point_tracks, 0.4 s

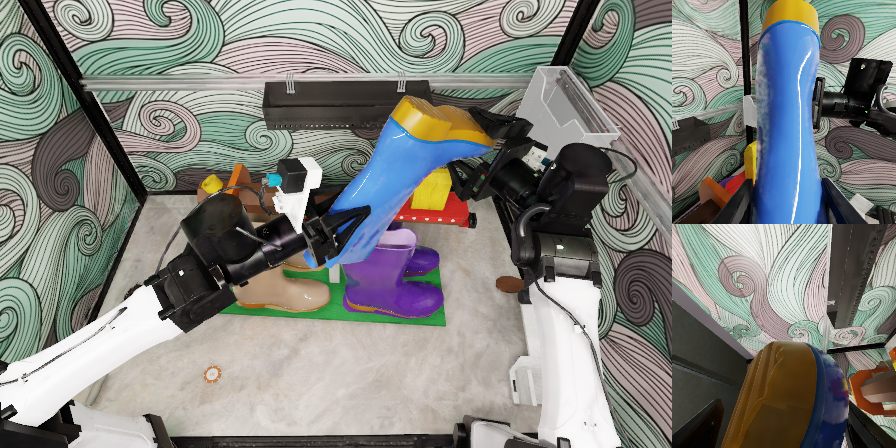R 200 -136 603, -53 -70 48, -21 66 72, 86. L 24 -32 542, 87 -45 21, 48 65 -59, 49. Camera 888, -1 -64 -77
0: (521.4, 187.3, 0.545)
1: (479.2, 108.2, 0.564)
2: (448.9, 163.7, 0.641)
10: (277.0, 240.9, 0.517)
11: (365.9, 217.0, 0.522)
12: (341.3, 187.3, 0.563)

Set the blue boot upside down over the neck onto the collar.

0: (518.2, 183.8, 0.548)
1: (475.3, 108.4, 0.571)
2: (448.9, 156.9, 0.639)
10: (277.0, 240.9, 0.517)
11: (363.9, 214.6, 0.525)
12: (343.1, 189.4, 0.559)
